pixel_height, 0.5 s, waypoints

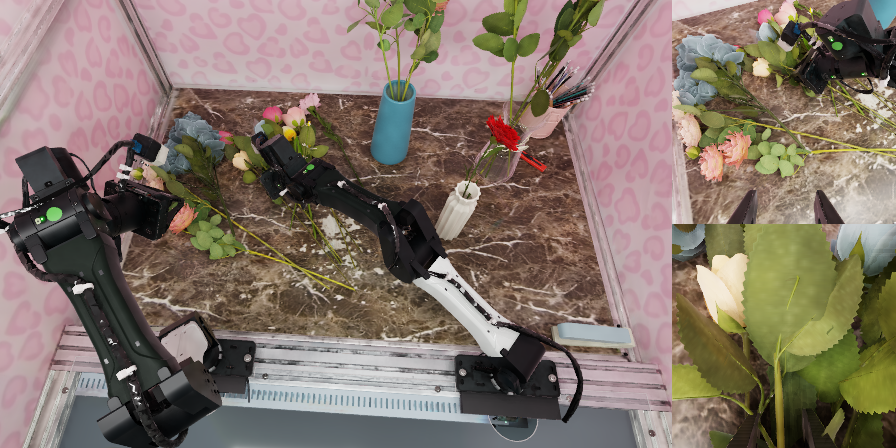R -160 852 573, -44 72 53, 77 -1 64, 28. L -285 591 349, 28 72 64, 92 0 -40, 36. Camera 871, 0 89 46, 100 0 0

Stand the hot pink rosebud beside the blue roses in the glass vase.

R272176021501500501499 L169200280500500500501
